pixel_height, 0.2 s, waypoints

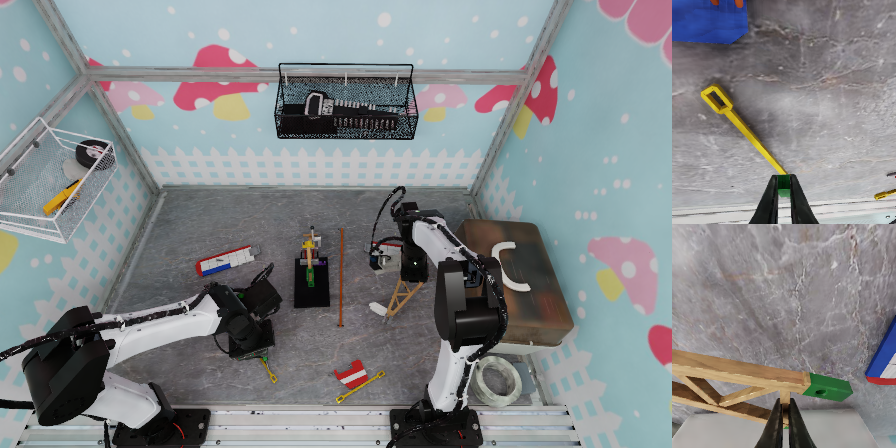R 219 813 461, 15 99 -1, 12 -1 99, 5. L -171 840 269, 17 98 -7, 95 -15 25, 10. Camera 883, 1 78 63, 100 -1 0

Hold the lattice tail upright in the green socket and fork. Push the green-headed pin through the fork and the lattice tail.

R391273079521498538495 L277323058537475485490
